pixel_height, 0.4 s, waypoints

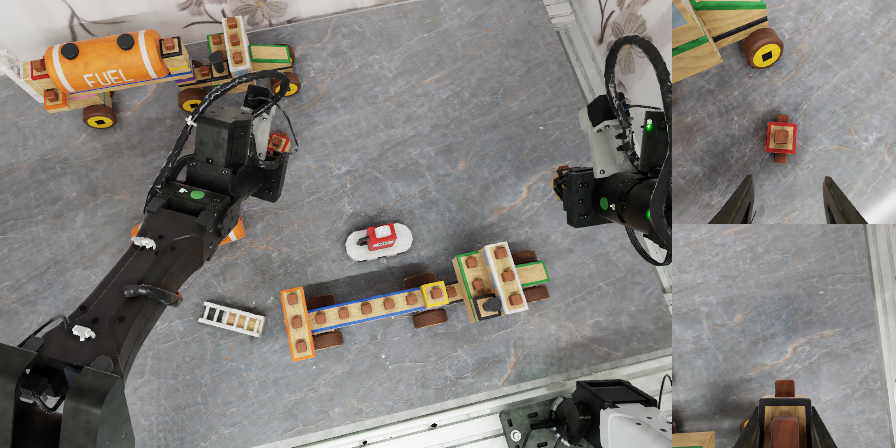R 318 603 222, -8 87 49, 99 0 16, 31. L -105 682 297, 22 76 61, 95 -3 -31, 51. Camera 759, 0 96 27, 100 0 0

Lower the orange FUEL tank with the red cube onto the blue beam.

R573184156500500500469 L270146063511507501501
